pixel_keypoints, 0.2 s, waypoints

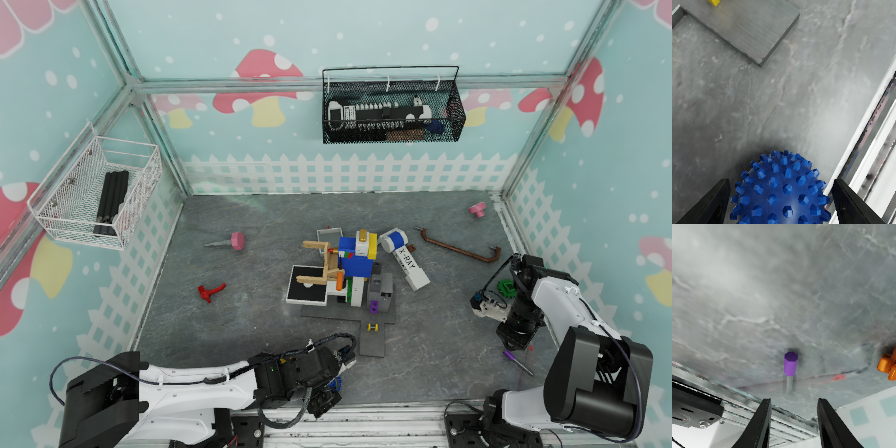R 432 286 831, 14 72 67, 70 -56 45, 35. L -18 371 800, 43 35 83, 51 67 -54, 77. Camera 892, 0 -63 -77

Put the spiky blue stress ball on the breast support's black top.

R686634500670686500680663500 L466738500502762503483709498
